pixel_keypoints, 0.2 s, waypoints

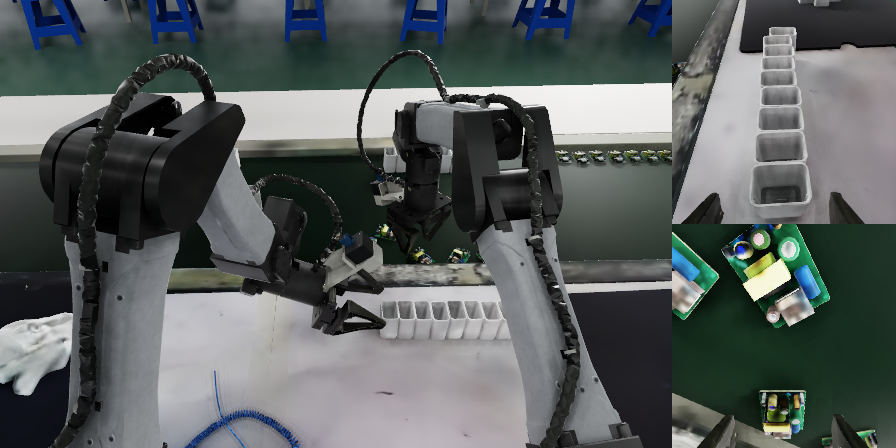R 149 32 821, 4 79 61, 79 -40 46, 57. L 60 121 657, 92 33 23, -4 65 -76, 63. Camera 573, -1 -76 -65

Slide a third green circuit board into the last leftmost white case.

R584455512565548510593522510 L468601517542668522540607516
